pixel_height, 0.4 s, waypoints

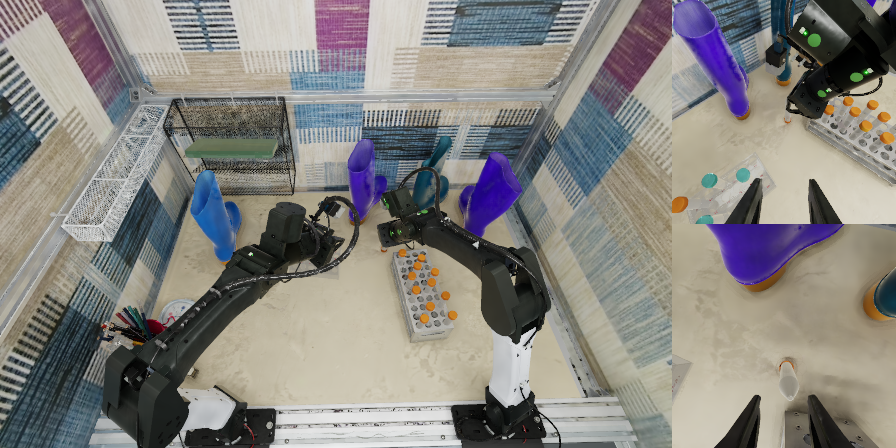R 149 784 584, -14 85 51, 96 0 27, 35. L -8 623 458, 61 51 61, 70 1 -71, 31. Camera 889, -1 78 62, 100 1 0

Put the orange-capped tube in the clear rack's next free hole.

R387233097501501500501 L335237268500500500499
